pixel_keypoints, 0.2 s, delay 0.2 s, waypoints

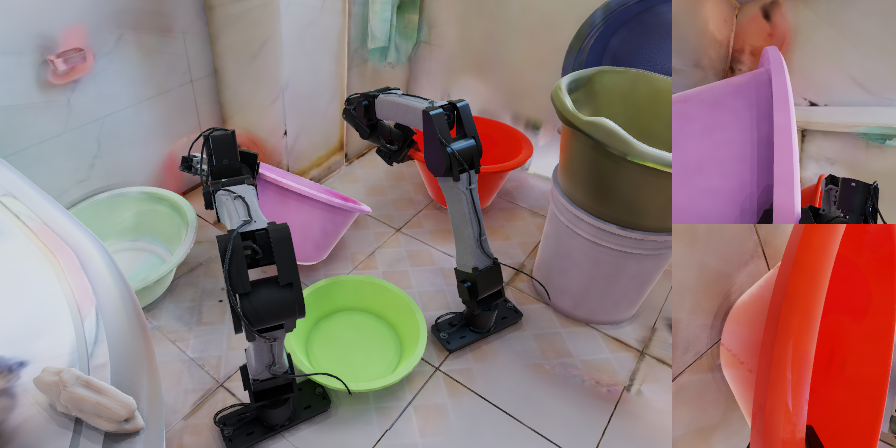R 200 -184 1316, 66 19 73, 56 -76 -31, 19. L -185 -120 1075, 5 -31 95, 19 -93 -32, 13. Camera 875, 0 -77 -64

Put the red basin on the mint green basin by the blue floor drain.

R550372501575398498580388503 L399446492415417494414431490
